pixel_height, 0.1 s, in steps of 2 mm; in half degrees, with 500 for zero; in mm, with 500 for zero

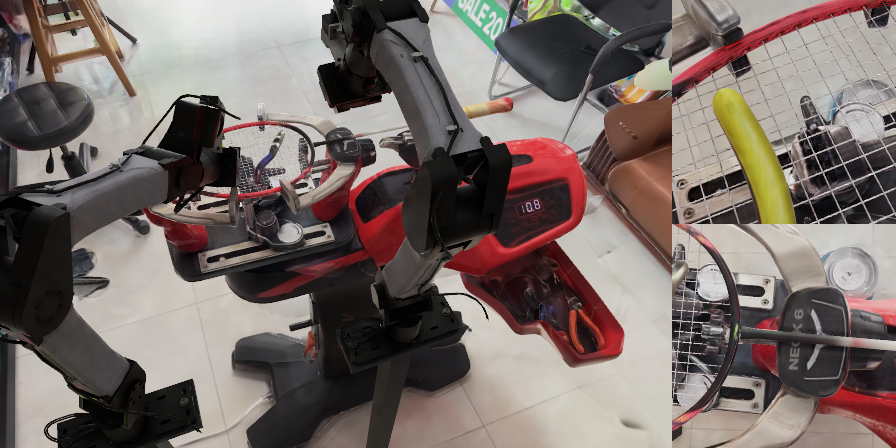R 14 540 699, -18 87 45, 93 0 37, 28. L -210 664 686, 5 65 76, 100 1 -8, 50. Camera 1752, 0 77 63, 100 0 0

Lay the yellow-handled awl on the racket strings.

R345103606500500500499 L221158549502500499499
